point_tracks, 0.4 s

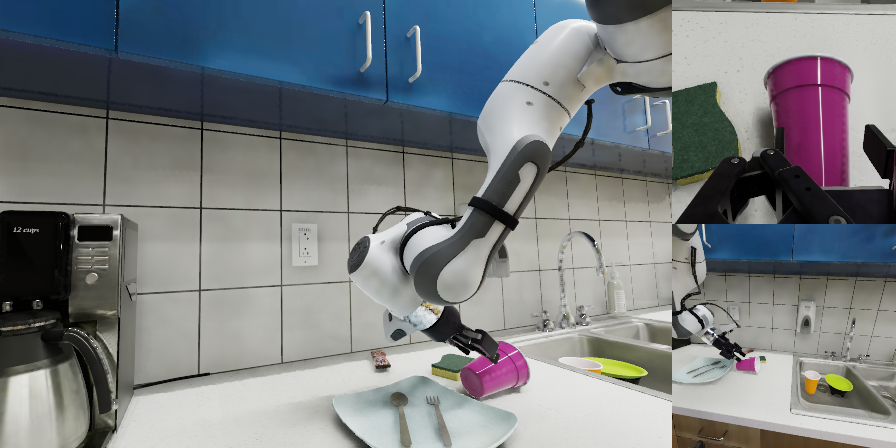R 286 255 658, 74 60 32, 45 -8 -89, 62. Camera 417, -2 -100 8
0: (442.3, 322.6, 0.620)
1: (464.2, 347.9, 0.695)
2: (499.1, 358.8, 0.622)

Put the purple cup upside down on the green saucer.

0: (441.5, 343.6, 0.620)
1: (463.9, 367.2, 0.694)
2: (498.6, 380.4, 0.620)
